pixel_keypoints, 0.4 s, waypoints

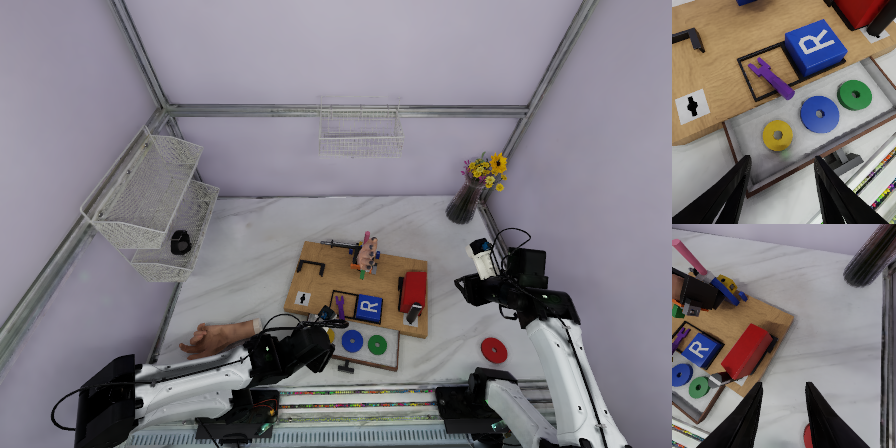R 340 149 769, -23 0 97, 95 -19 23, 41. L -39 312 792, 38 10 92, 80 47 -38, 65. Camera 883, 1 -63 -77

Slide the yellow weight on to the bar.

R667596484619582486642572487 L469698496499677512474659495
